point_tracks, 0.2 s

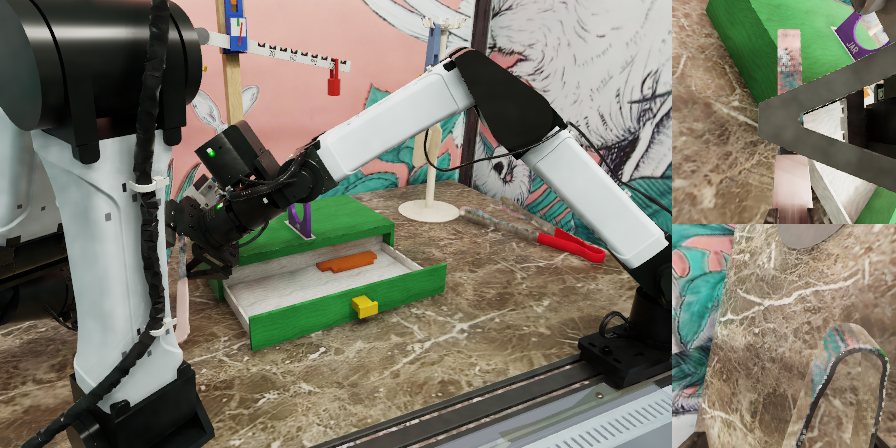R -237 51 686, -82 47 31, 54 50 67, 71. L -239 77 636, 40 5 91, 81 -49 -33, 14. Camera 410, 0 -92 -38
0: (231.6, 219.5, 0.648)
1: (140.1, 244.8, 0.655)
2: (190.8, 274.6, 0.716)
10: (67.8, 290.0, 0.526)
11: (160.3, 277.8, 0.630)
12: (142.6, 289.4, 0.641)

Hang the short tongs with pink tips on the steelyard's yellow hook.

0: (233.7, 221.9, 0.652)
1: (145.8, 250.6, 0.662)
2: (192.9, 276.2, 0.719)
10: (67.6, 290.1, 0.526)
11: (156.6, 280.1, 0.632)
12: (146.1, 287.0, 0.639)
